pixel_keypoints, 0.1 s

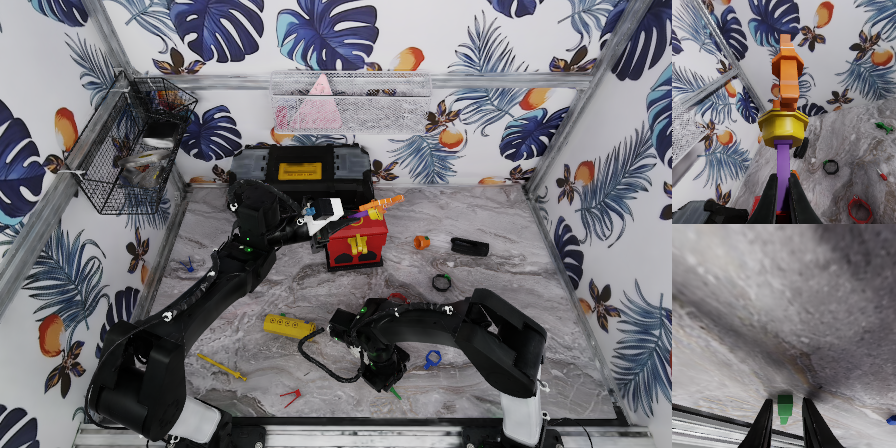R 119 361 846, 21 75 62, 72 -55 42, 23. L 31 -12 732, 96 -18 21, 23 95 -22, 9. Camera 900, 0 -63 -78

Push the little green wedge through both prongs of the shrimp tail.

R544694499546745502556727499 L456508500517498501515483499
